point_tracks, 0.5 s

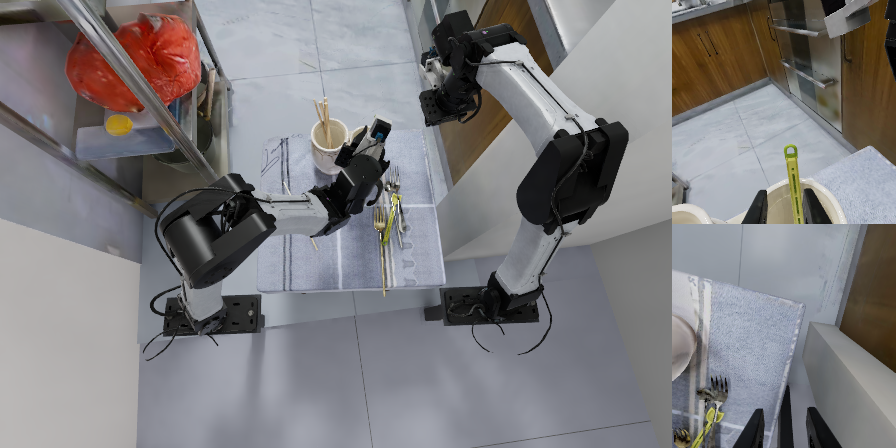R 221 -233 774, -5 16 99, 96 -28 9, 28. L 74 -197 749, 25 -85 46, 92 36 15, 23. Camera 804, 1 -30 -96
0: (455.0, 91.4, 0.656)
1: (424.4, 122.9, 0.772)
2: (444.4, 117.5, 0.776)
10: (357.7, 176.8, 0.693)
11: (379.2, 137.4, 0.752)
12: (361.0, 129.6, 0.746)

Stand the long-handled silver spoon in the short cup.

0: (455.1, 91.3, 0.656)
1: (424.1, 122.9, 0.772)
2: (444.6, 117.4, 0.776)
10: (349.9, 189.5, 0.649)
11: (385.1, 170.2, 0.729)
12: (376.2, 151.6, 0.715)
